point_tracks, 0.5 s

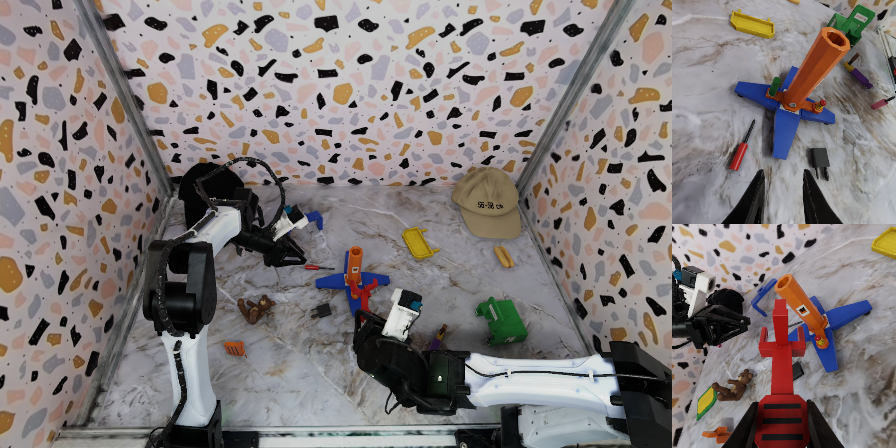R 62 192 755, -31 -39 87, 80 39 46, 31. L -89 81 917, 80 38 46, 26 48 -84, 26. Camera 867, 3 -65 -76
0: (392.0, 359.0, 0.651)
1: (356.7, 313.9, 0.743)
2: (375.8, 320.7, 0.767)
10: (257.0, 239.0, 0.862)
11: (302.0, 261.6, 0.898)
12: (298.7, 251.4, 0.937)

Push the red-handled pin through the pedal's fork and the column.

0: (392.0, 359.0, 0.651)
1: (359.2, 314.8, 0.746)
2: (373.5, 319.9, 0.764)
10: (247.7, 243.3, 0.923)
11: (290.0, 265.0, 0.957)
12: (290.8, 251.2, 0.989)
